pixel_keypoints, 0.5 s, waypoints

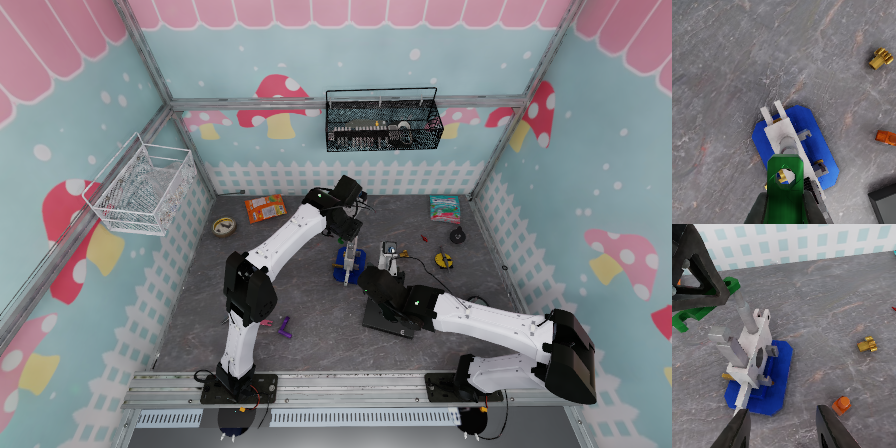R 116 119 781, -7 -38 92, 99 5 10, 42. L 40 22 863, 28 26 92, 80 46 -38, 20. Camera 876, 0 -63 -78

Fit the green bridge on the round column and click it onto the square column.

R551601501529562500553563502 L503493498518510500512504495
